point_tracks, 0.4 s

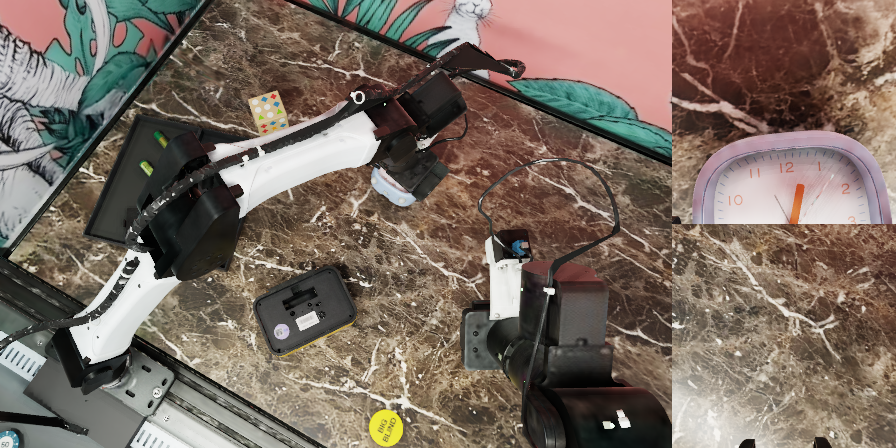R 184 107 566, -2 -17 99, 100 -3 1, 26. L 116 -99 770, 24 7 97, 72 66 -23, 95. Camera 753, 0 -33 -94
0: (526.8, 354.3, 0.448)
1: (466.6, 311.4, 0.566)
2: (503.6, 310.2, 0.566)
10: (396.8, 148.7, 0.654)
11: (431.1, 186.9, 0.757)
12: (379.8, 143.8, 0.783)

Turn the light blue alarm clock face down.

0: (526.7, 354.2, 0.448)
1: (466.6, 311.3, 0.566)
2: (503.6, 310.1, 0.566)
10: (397.6, 147.9, 0.652)
11: (432.7, 185.3, 0.755)
12: (380.6, 142.0, 0.780)
